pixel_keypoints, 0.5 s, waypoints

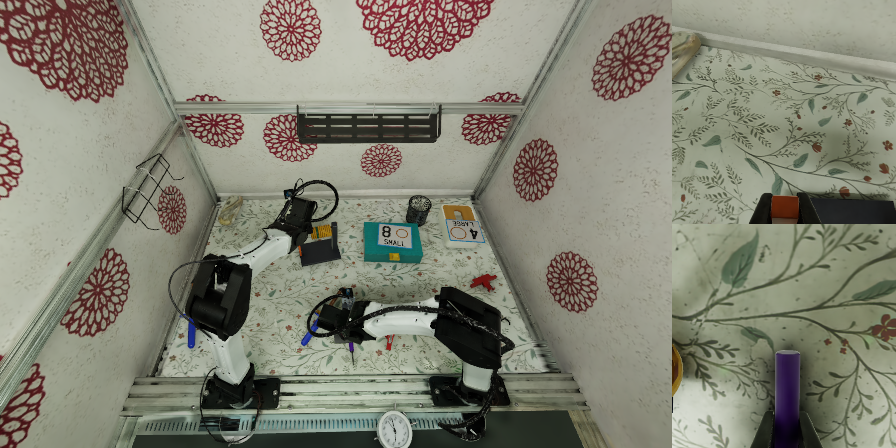R 41 328 859, -3 37 93, 100 -7 6, 12. L -143 -9 942, -20 -20 96, 97 -19 17, 14. Camera 885, 0 -64 -77

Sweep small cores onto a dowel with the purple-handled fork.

R517657501511660500517659499 L457487573460485566454486569
